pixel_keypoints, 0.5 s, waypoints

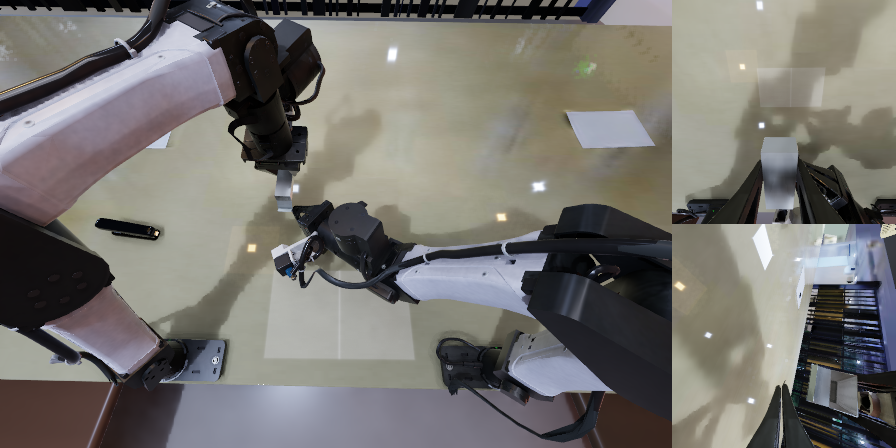R -79 -27 509, -72 -44 54, -24 -57 -78, 0. L -98 -104 474, 0 28 96, 100 3 -1, 30. Camera 549, 0 -41 -91

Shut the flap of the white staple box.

L441368536464427525445426525
